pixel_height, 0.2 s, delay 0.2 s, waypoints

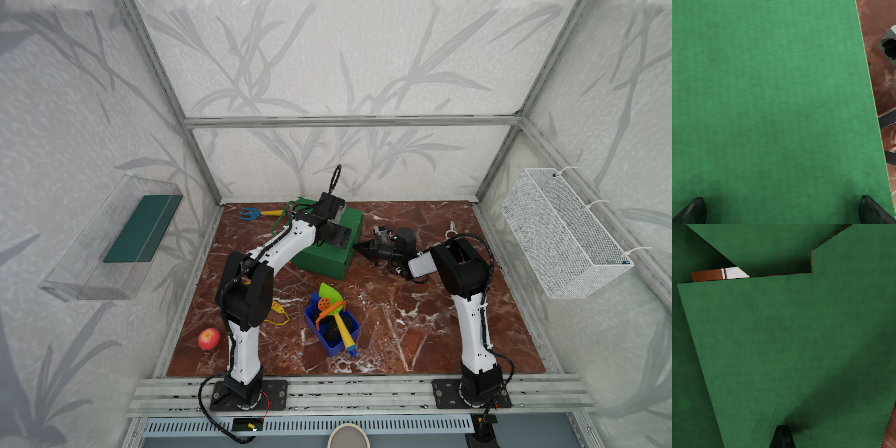R 68 819 587, -93 15 32, 13 99 -8, 0. L -9 743 583, 24 82 52, 91 0 -42, 84. Camera 882, 0 76 65, 100 1 0

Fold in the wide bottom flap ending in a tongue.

R356244074503500501500 L335239124496500502501
